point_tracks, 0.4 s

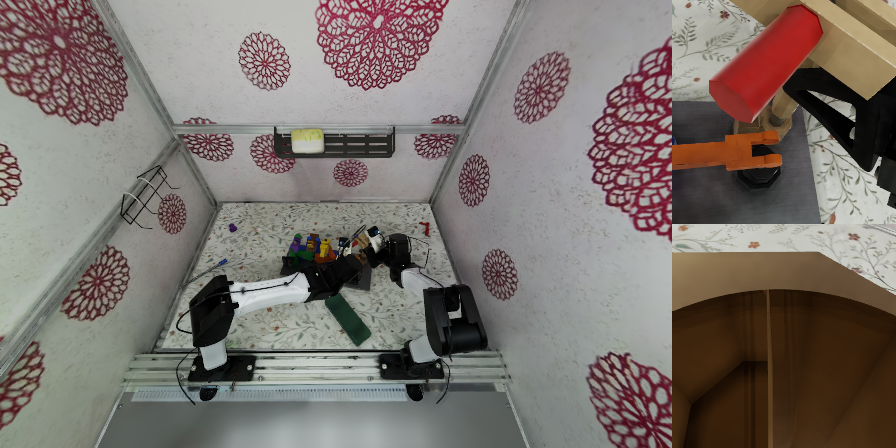R 119 93 912, -53 -22 82, 80 -46 39, 20. L 57 144 819, 39 -16 91, 92 7 -38, 30. Camera 887, 0 -64 -77
0: (387.8, 257.9, 0.813)
1: (362.3, 250.2, 0.904)
2: (369.9, 245.1, 0.920)
10: (339.6, 276.8, 0.710)
11: (358.8, 265.5, 0.810)
12: (345.6, 263.6, 0.829)

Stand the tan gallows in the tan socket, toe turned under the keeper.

0: (387.1, 259.6, 0.824)
1: (363.9, 250.7, 0.918)
2: (367.7, 248.2, 0.926)
10: (339.7, 276.8, 0.710)
11: (358.7, 265.4, 0.810)
12: (345.7, 263.6, 0.828)
